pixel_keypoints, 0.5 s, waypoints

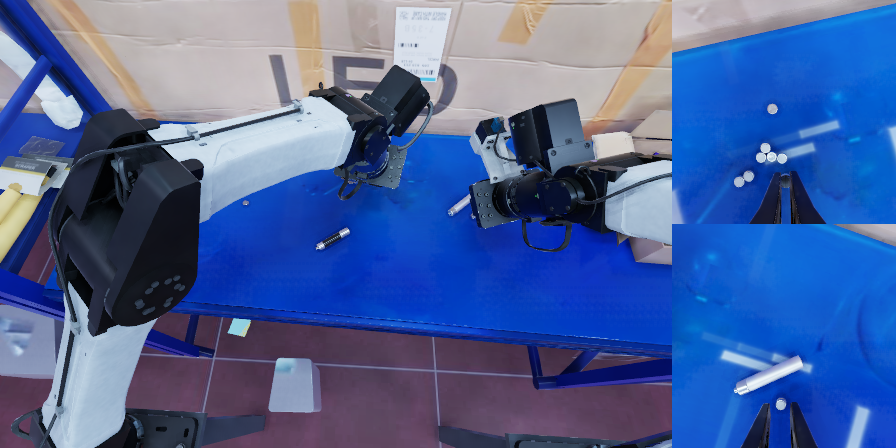R 240 -38 585, -8 -1 100, 97 -24 8, 16. L 68 -93 628, 18 4 98, 95 25 -18, 8. Camera 556, -4 -46 -89

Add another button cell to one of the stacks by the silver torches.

R594363533549416509564394525 L402390375441419401428416399
